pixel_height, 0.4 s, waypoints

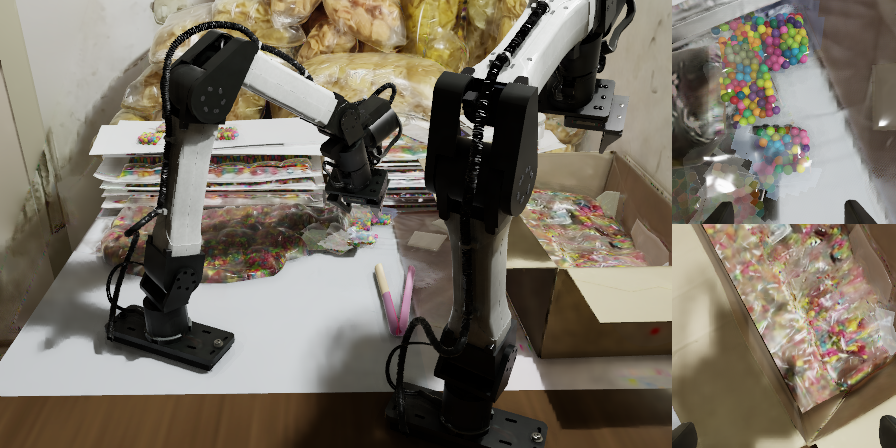R 319 324 847, 21 88 43, 91 -2 -41, 94. L 53 558 1089, 19 89 42, 93 -3 -36, 56. Camera 642, 0 48 88, 100 0 0

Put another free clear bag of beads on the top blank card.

R565140319 L361223054497496506499
